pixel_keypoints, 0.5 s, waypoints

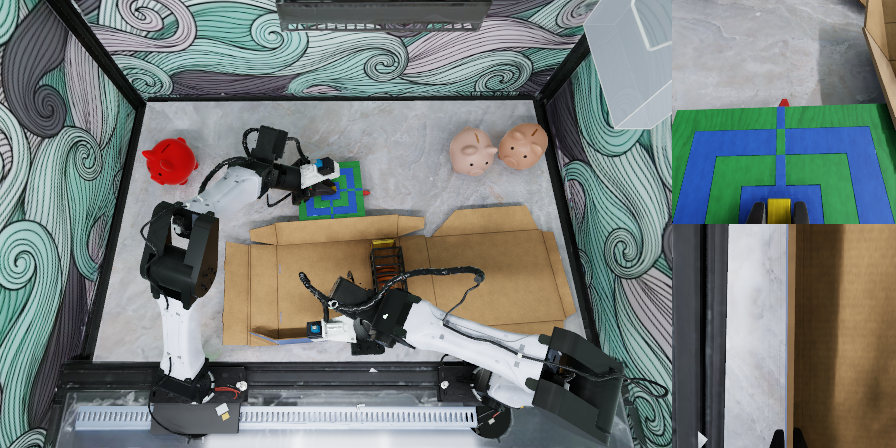R 35 235 803, -26 44 86, -7 -90 43, 3. L -16 -86 919, 81 11 57, 9 95 -31, 13. Camera 893, 0 -35 -94

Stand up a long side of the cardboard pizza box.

R534641501515658508514646503 L450433479495466471494435482
